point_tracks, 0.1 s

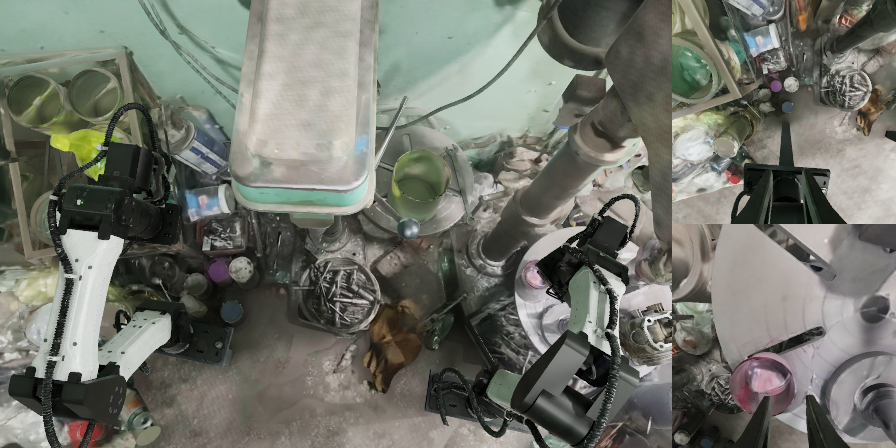R 445 111 1015, 18 17 97, 56 79 -24, 26. L -303 5 898, 3 11 99, 99 11 -4, 23. Camera 1041, 0 -34 -94
0: (572.6, 274.8, 0.899)
1: (548.6, 269.5, 1.021)
2: (564.0, 288.3, 1.010)
10: (138.2, 218.9, 0.779)
11: (178.3, 228.3, 0.897)
12: (154.6, 225.6, 0.899)

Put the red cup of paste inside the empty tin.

0: (571.6, 275.3, 0.905)
1: (547.0, 271.6, 1.027)
2: (562.4, 290.2, 1.015)
10: (138.2, 218.9, 0.779)
11: (178.4, 228.3, 0.897)
12: (154.5, 225.6, 0.899)
